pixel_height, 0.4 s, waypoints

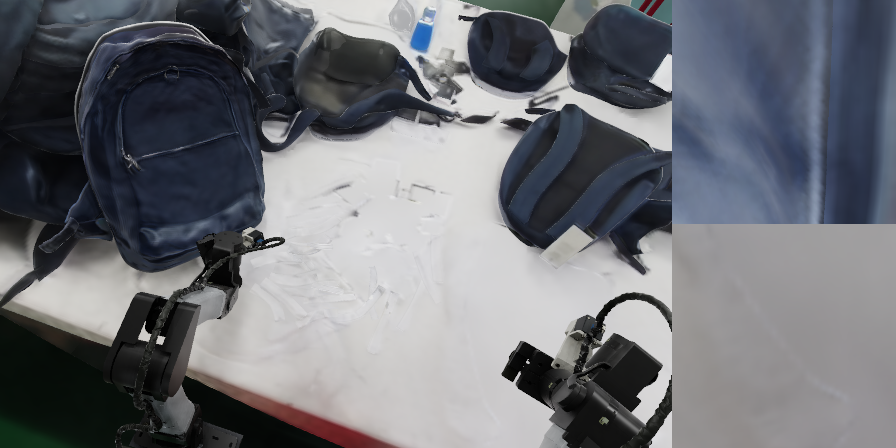R 401 693 146, 24 87 43, 85 2 -52, 93. L -227 920 497, -40 44 80, 20 90 -39, 10. Camera 1014, 8 86 51, 100 -9 0

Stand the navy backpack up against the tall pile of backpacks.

R541373321500500500500 L203233111508494502490
